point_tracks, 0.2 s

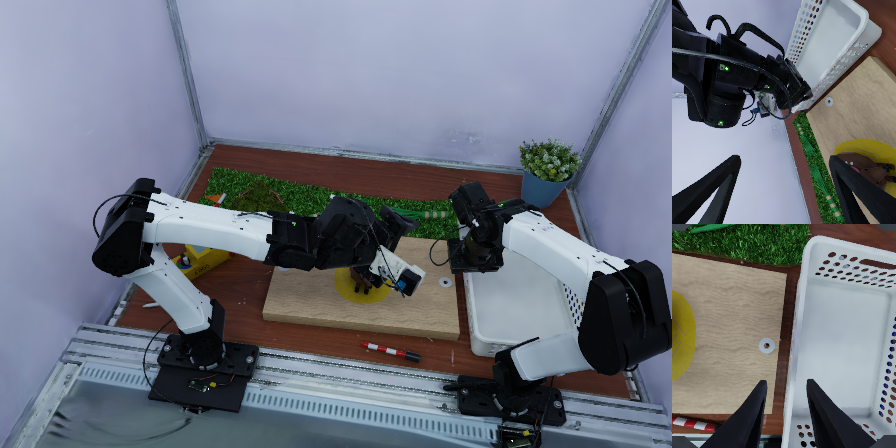R 283 89 985, 9 38 92, 100 -5 -7, 44. L 126 40 858, 79 -3 61, -31 83 45, 93. Camera 882, 1 -71 -71
0: (478.7, 246.7, 0.875)
1: (452.5, 266.1, 0.988)
2: (482.7, 264.7, 0.983)
10: (353.9, 249.5, 0.784)
11: (392.0, 268.9, 0.883)
12: (414.8, 220.0, 0.832)

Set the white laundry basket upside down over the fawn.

0: (481.3, 247.1, 0.872)
1: (458.0, 264.1, 0.988)
2: (488.6, 264.5, 0.978)
10: (372.7, 290.5, 0.785)
11: (402.1, 286.4, 0.899)
12: (431.4, 251.3, 0.824)
